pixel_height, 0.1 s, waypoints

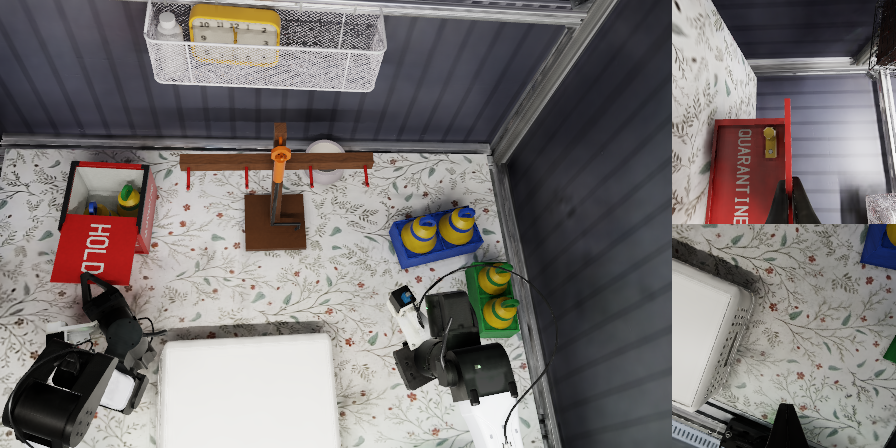R 240 986 234, -17 94 29, 88 1 47, 0. L -329 1098 379, -62 4 79, 0 -100 5, 5. Camera 1205, 11 90 43, 99 -12 0

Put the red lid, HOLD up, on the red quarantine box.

R409353219500500500500 L090274107499500500498
